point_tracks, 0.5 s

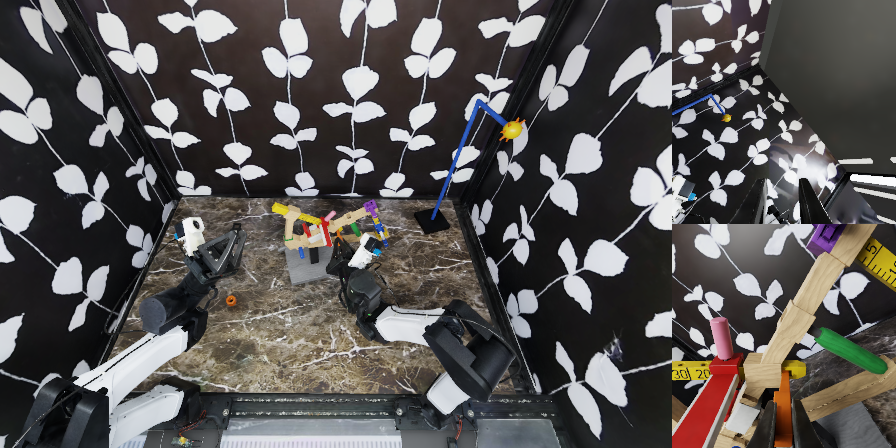R 11 51 829, -24 -78 58, 73 26 64, 11. L -197 26 597, 66 -71 -23, -30 3 -95, 23. Camera 892, 1 -64 -77
0: (351.7, 281.7, 0.759)
1: (335.9, 241.4, 0.819)
2: (344.1, 243.9, 0.839)
10: (201.8, 278.5, 0.624)
11: (229.2, 238.1, 0.577)
12: (242.6, 236.7, 0.618)

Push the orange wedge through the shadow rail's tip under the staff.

0: (350.9, 277.6, 0.765)
1: (337.0, 238.5, 0.830)
2: (342.3, 240.2, 0.842)
10: (201.8, 278.5, 0.624)
11: (229.1, 238.2, 0.576)
12: (242.7, 236.7, 0.618)
